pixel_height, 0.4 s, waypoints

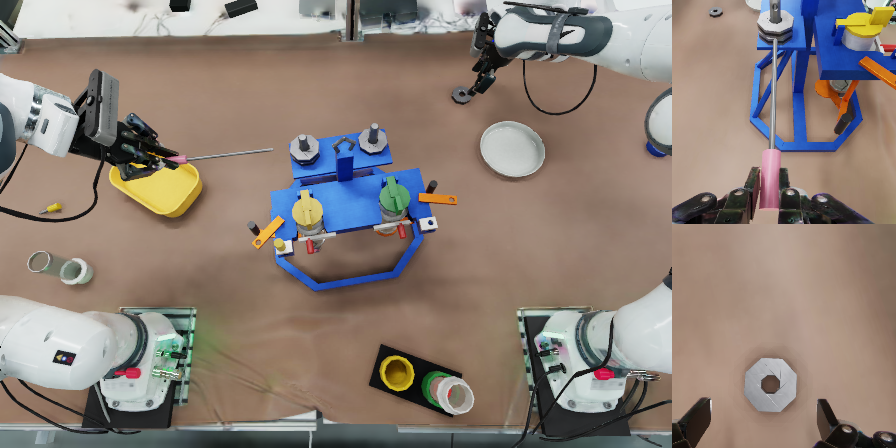R 386 865 745, -25 97 7, 26 0 96, 84. L -338 603 344, 59 80 10, 17 0 -99, 16. Camera 934, -2 94 33, 100 2 0

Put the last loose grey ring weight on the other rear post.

R463094011500500500501 L170161331500500500485
